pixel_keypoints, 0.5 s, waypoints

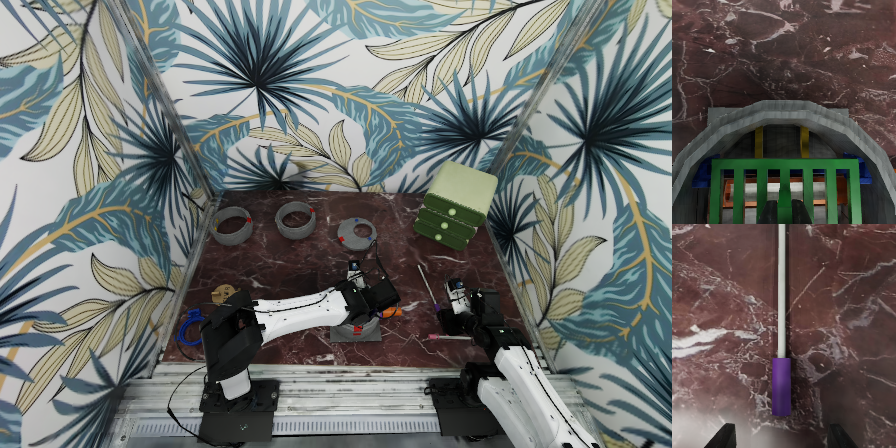R 341 272 852, -13 8 99, 98 -15 14, 49. L 57 223 815, 4 13 99, 100 -7 -3, 7. Camera 890, 2 -61 -79

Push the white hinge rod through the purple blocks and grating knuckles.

R635650500600636499622630501 L525625508523614508517615506
